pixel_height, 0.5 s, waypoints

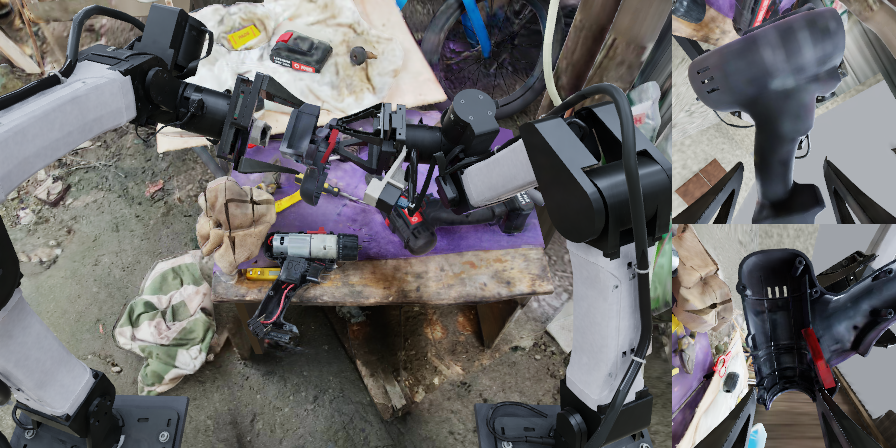R 5 518 506, -100 -8 5, 7 -98 -17, 54. L -47 440 425, 96 26 -13, 27 -58 77, 73. Camera 703, 0 83 56, 100 0 0

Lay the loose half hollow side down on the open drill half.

R340137185500500500490 L306149259495501498501
